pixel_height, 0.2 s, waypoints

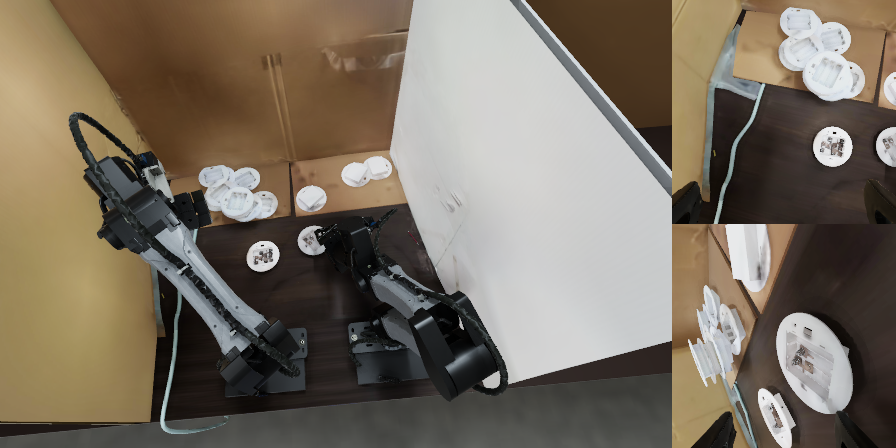R -53 852 418, -55 59 58, 41 81 -43, 59. L -321 610 357, -19 82 54, 94 0 33, 93. Camera 923, -2 88 48, 100 3 0

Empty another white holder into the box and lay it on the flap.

R324241071500500500501 L177215313
